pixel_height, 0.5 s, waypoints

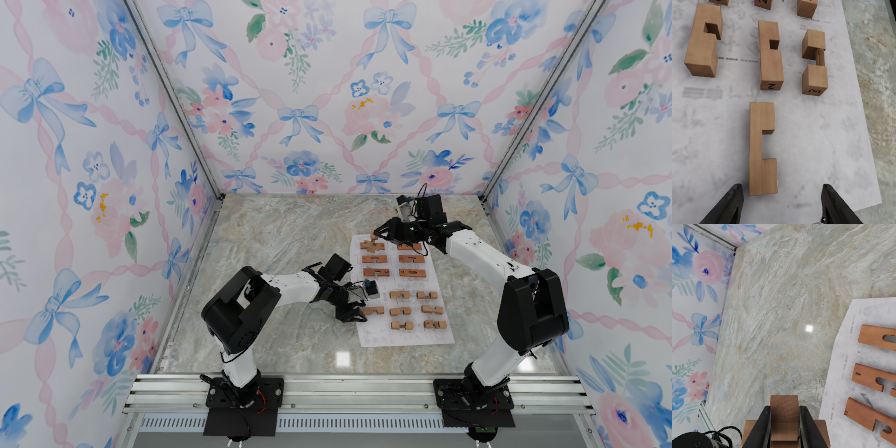R 137 693 528, -73 56 38, 67 72 21, 18. L 87 842 336, 71 70 -14, 0 -20 -98, 50. Camera 879, 0 78 63, 100 -1 0

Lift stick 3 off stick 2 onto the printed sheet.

R379233186499500500487 L361288125471474492491
